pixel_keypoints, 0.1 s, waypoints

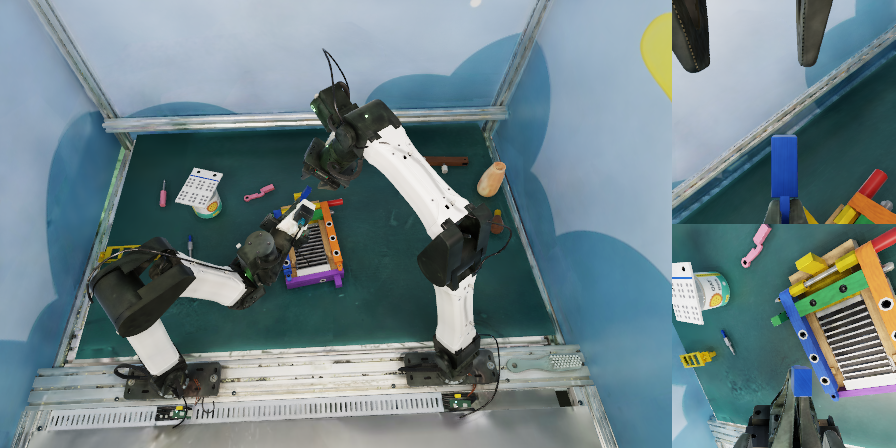R -48 -94 861, -46 32 83, 84 47 28, 35. L -85 -48 920, 34 -81 48, 81 51 28, 4. Camera 946, 0 -54 -84

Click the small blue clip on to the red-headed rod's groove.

R504396494466419496490441499 L442531491466465482459459484
